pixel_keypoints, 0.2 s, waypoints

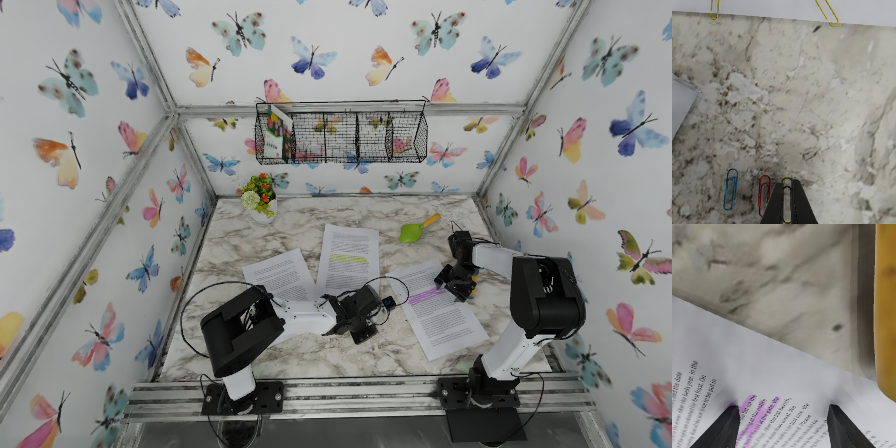R 369 226 928, 0 63 78, 71 55 -44, 60. L 98 304 842, 45 41 80, 39 72 -58, 7. Camera 873, 0 -63 -77

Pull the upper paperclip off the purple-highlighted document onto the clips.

R623581506602598501620619506 L517647507534665502529646511
